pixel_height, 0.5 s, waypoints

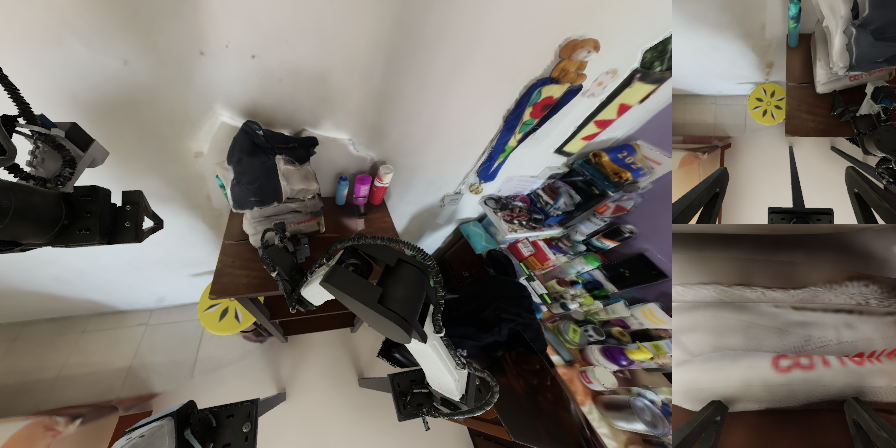R -135 541 354, -29 29 91, 95 0 30, 94. L -310 257 181, -9 86 50, 99 1 15, 94. Camera 575, 5 79 61, 100 -6 0

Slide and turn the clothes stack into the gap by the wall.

R284228057506520507501 L120226318
